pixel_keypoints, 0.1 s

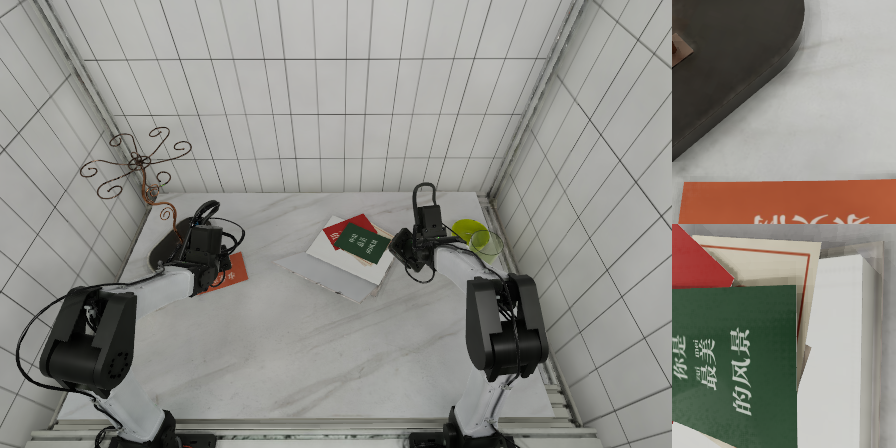R 160 71 971, -32 7 94, 71 68 19, 24. L -340 86 968, -27 -11 96, 94 -26 24, 31. Camera 876, 0 -65 -76

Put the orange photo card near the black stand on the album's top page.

R584536493554526494567545495 L372560500387542501365551499
